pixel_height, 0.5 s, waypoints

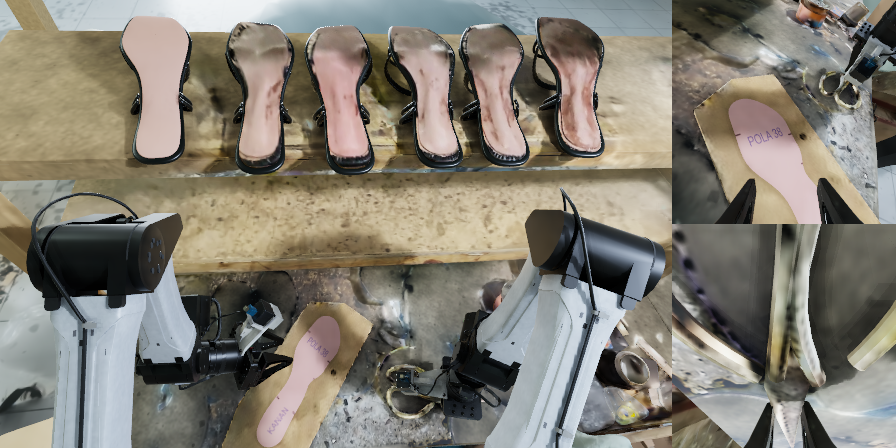R 288 792 144, 16 99 -3, 15 1 99, 21. L -56 720 206, 83 51 23, 42 -30 -85, 46. Camera 815, 5 82 57, 100 -7 0

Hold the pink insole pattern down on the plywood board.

R450397011501499501479 L282352095500500500502
